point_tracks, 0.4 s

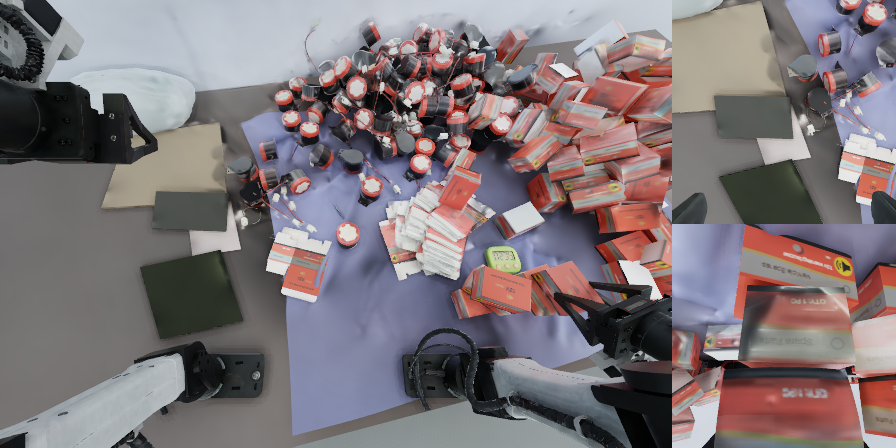R 401 117 428, -23 -30 92, -94 31 -13, 52. L -278 -99 313, 0 -9 100, 100 0 0, 94. Camera 561, 0 -41 -91
0: (682.5, 347.6, 0.317)
1: (593.4, 286.4, 0.433)
2: (558.4, 301.4, 0.423)
10: (-31.8, 107.2, 0.193)
11: (155.4, 142.8, 0.313)
12: (62.2, 142.9, 0.313)

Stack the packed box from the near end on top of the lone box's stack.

0: (683.3, 347.2, 0.315)
1: (591.1, 286.2, 0.430)
2: (559.4, 300.0, 0.421)
10: (-31.9, 107.3, 0.193)
11: (155.4, 142.9, 0.313)
12: (62.2, 143.0, 0.313)
